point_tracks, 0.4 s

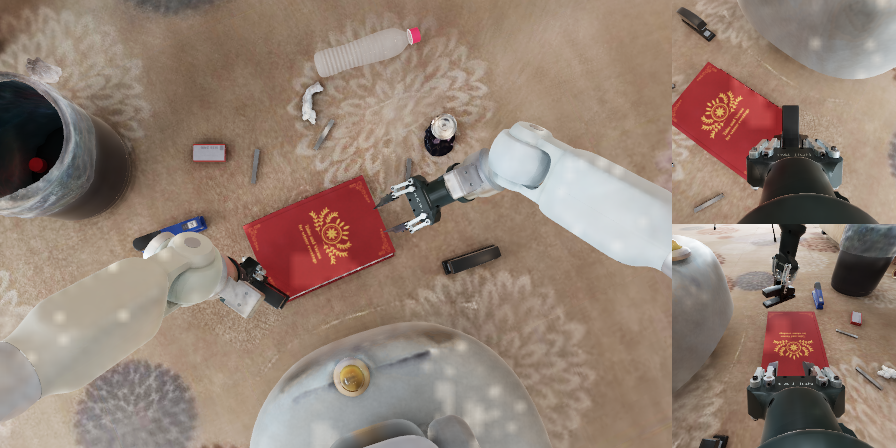R 90 -10 985, -66 32 68, -38 -92 6, 47. L -147 124 1001, 20 21 96, -54 84 -7, 30. Camera 1120, 1 -7 -100
0: (431.7, 196.4, 0.903)
1: (389.5, 234.8, 0.983)
2: (375.9, 202.7, 0.987)
10: (236.5, 281.1, 0.886)
11: (253.3, 298.7, 0.999)
12: (267.4, 276.8, 1.003)

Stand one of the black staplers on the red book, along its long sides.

0: (431.6, 196.4, 0.903)
1: (389.4, 234.6, 0.983)
2: (375.9, 202.9, 0.987)
10: (277.1, 265.7, 0.887)
11: (299.5, 270.5, 1.002)
12: (299.3, 260.2, 1.004)
